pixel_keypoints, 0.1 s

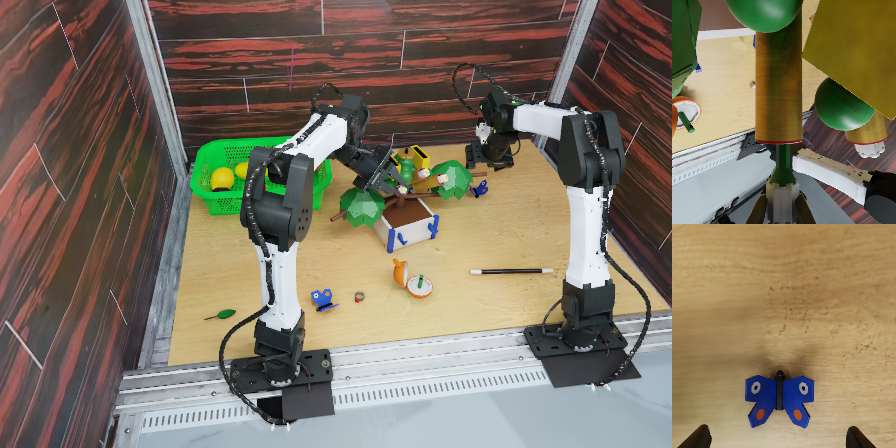R 404 -155 1250, -2 39 92, 100 -2 3, 76. L 139 -77 972, 77 47 42, 56 -83 -9, 18. Camera 835, 0 -73 -68

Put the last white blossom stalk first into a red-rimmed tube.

R659382500626418500662417500 L523404520566441520560455518
